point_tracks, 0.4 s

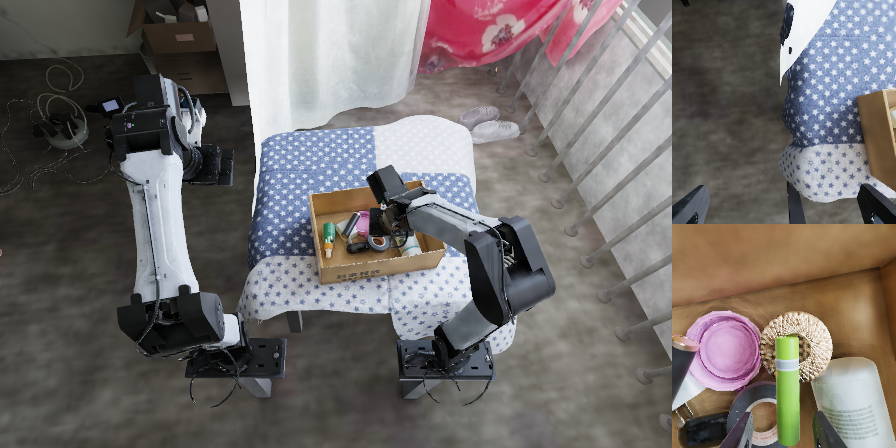R 125 8 979, -2 15 99, 100 3 2, 40. L -252 -96 747, -2 8 100, 100 2 2, 95. Camera 901, 2 -52 -85
0: (394.5, 219.4, 0.860)
1: (374.4, 226.8, 0.978)
2: (398.3, 227.6, 0.979)
10: (179.3, 158.2, 0.627)
11: (233.4, 174.2, 0.748)
12: (172.8, 173.1, 0.746)

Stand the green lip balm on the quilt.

0: (393.7, 221.0, 0.872)
1: (374.2, 229.8, 0.989)
2: (397.4, 230.2, 0.990)
